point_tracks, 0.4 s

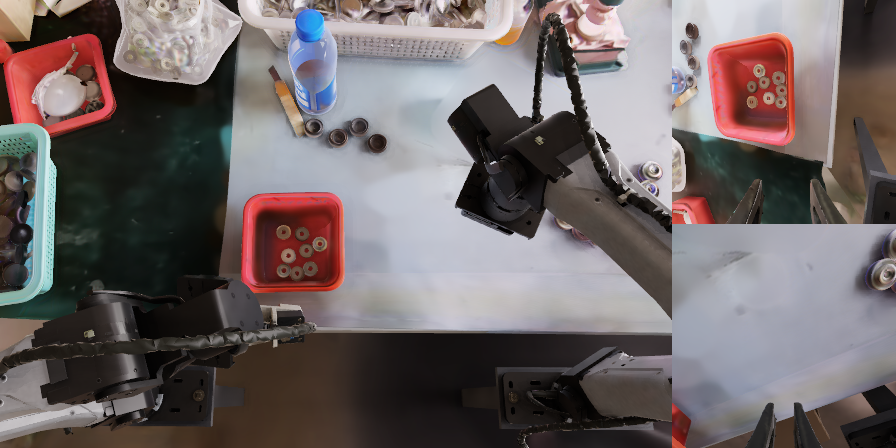R 209 -12 771, 7 21 98, 90 41 -15, 15. L -124 99 713, 26 -12 96, -1 99 12, 34. Camera 864, -2 -29 -96
0: (510.0, 191.5, 0.654)
1: (477.5, 209.6, 0.774)
2: (501.9, 220.2, 0.769)
10: (188.8, 331.6, 0.598)
11: (237.8, 324.1, 0.716)
12: (237.1, 281.9, 0.709)

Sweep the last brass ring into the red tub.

0: (510.0, 191.5, 0.654)
1: (478.0, 209.9, 0.774)
2: (501.6, 220.1, 0.769)
10: (188.5, 331.6, 0.596)
11: (237.8, 323.9, 0.715)
12: (236.9, 281.2, 0.708)
